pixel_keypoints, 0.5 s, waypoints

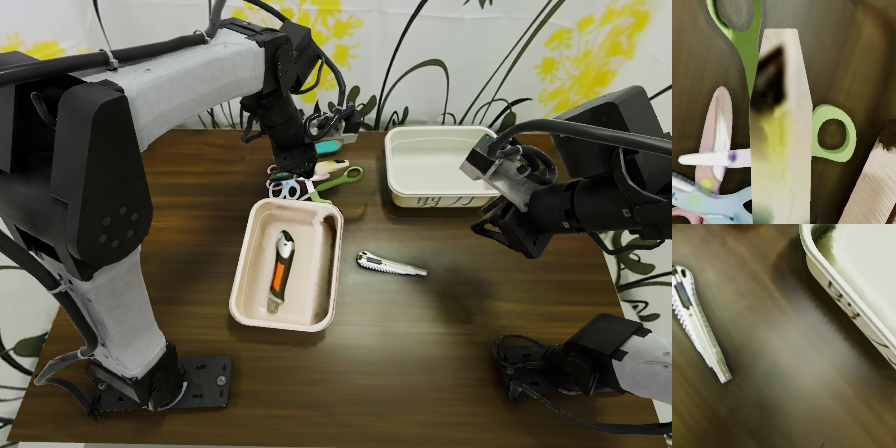R 213 -6 485, -36 9 93, 64 -70 32, 29. L -54 -100 612, 22 43 88, 25 84 -48, 20. Camera 596, 1 -44 -90

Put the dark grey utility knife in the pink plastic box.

R731478500638514499657476501 L444401363473457412463449392
